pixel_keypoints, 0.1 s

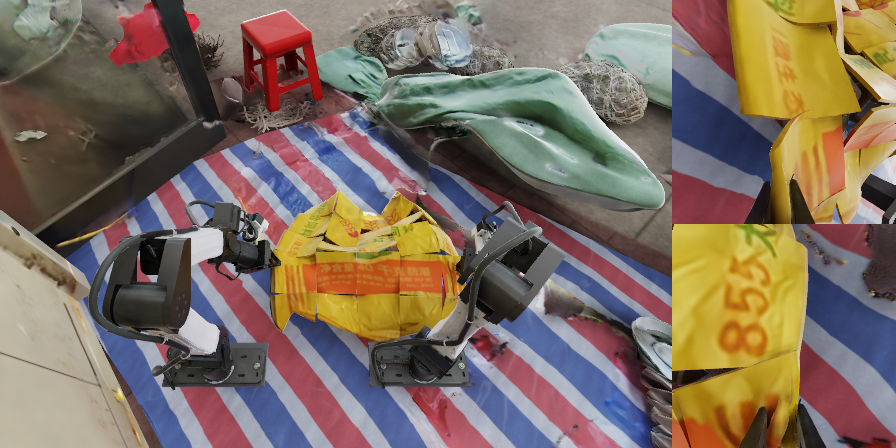R 335 118 955, -24 19 95, 94 27 18, 18. L -161 103 941, 56 28 78, 83 -25 -50, 11. Camera 1020, 1 -55 -83

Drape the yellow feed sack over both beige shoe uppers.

R650571527618575523623578520 L404555528442567525437569520
